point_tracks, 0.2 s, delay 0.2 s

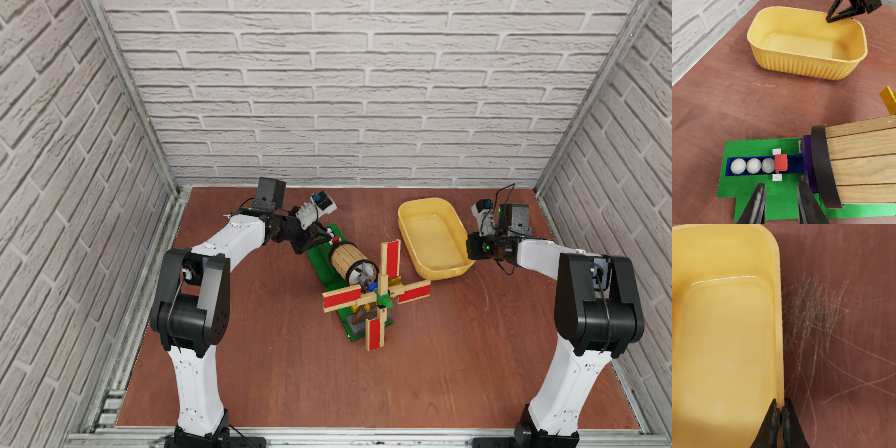R 359 52 1044, -20 -2 98, 98 -6 20, 5. L -29 26 960, 73 14 67, 40 71 -58, 21. Camera 901, 0 -63 -77
0: (497.5, 246.5, 0.927)
1: (466.0, 243.7, 1.042)
2: (474.4, 243.0, 1.047)
10: (284.4, 228.2, 0.880)
11: (327.5, 240.6, 0.948)
12: (321.2, 228.5, 0.972)

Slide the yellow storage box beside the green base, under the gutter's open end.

0: (494.0, 259.5, 0.902)
1: (459.1, 257.6, 1.013)
2: (465.6, 256.1, 1.019)
10: (284.4, 228.3, 0.880)
11: (327.4, 240.5, 0.949)
12: (321.3, 228.8, 0.972)
